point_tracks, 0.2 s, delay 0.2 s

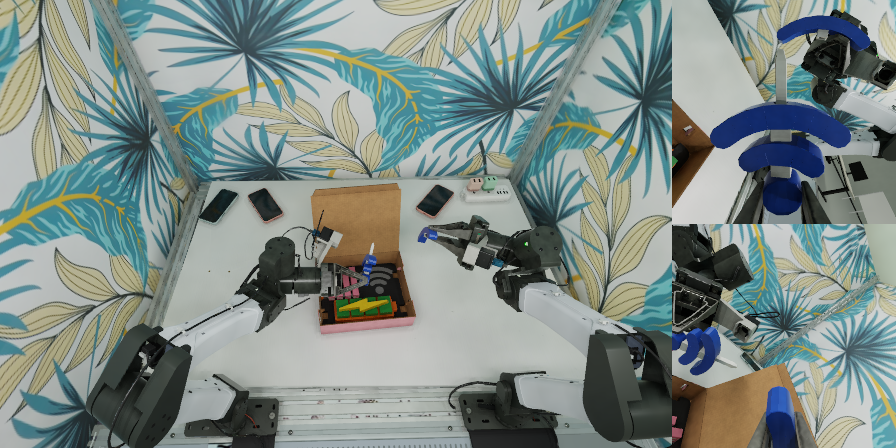R 199 18 675, -97 -23 5, 21 -94 -28, 13. L 52 121 710, 99 2 12, 12 -22 -97, 23. Camera 859, -2 -62 -78
0: (492.0, 246.7, 0.670)
1: (431.2, 240.4, 0.680)
2: (436.1, 225.2, 0.671)
10: (304.1, 280.4, 0.696)
11: (362.2, 279.8, 0.689)
12: (358.3, 280.9, 0.731)

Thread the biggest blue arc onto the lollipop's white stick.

0: (466.5, 241.6, 0.669)
1: (407.0, 231.9, 0.678)
2: (409.7, 222.8, 0.672)
10: (307.8, 278.9, 0.690)
11: (366.1, 277.5, 0.672)
12: (364.5, 277.5, 0.708)
